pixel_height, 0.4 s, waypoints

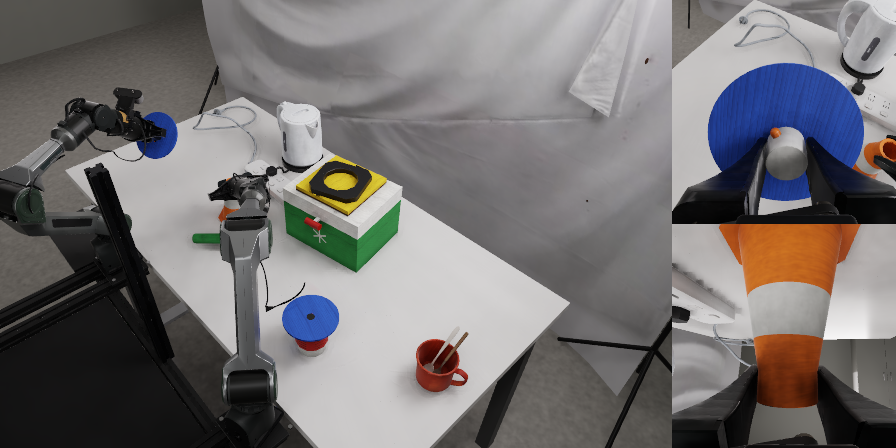R -287 920 1163, -43 49 76, -87 1 -49, 43. L -479 767 1184, 27 67 69, 95 -7 -31, 30. Camera 1037, 0 68 74, 100 0 0

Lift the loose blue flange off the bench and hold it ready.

R233185116499501500491 L152134270500500500488
